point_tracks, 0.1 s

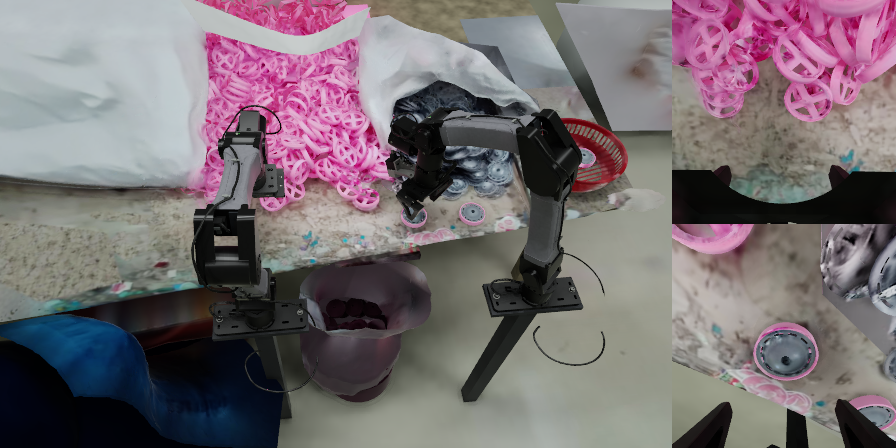R 207 -45 1263, 0 64 77, 71 -54 44, 84. L -184 -70 1198, -8 29 95, 99 -6 10, 84. Camera 1064, 0 -58 -81
0: (428.2, 169.9, 1.171)
1: (407.7, 216.9, 1.240)
2: (435.1, 194.3, 1.286)
10: (252.1, 173.1, 1.084)
11: (278.8, 192.1, 1.203)
12: (233.1, 194.7, 1.193)

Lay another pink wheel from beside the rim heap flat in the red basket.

0: (423.0, 170.5, 1.178)
1: (403.0, 215.8, 1.253)
2: (430.6, 192.2, 1.296)
10: (248.7, 175.0, 1.072)
11: (278.3, 193.6, 1.190)
12: (231.9, 196.3, 1.183)
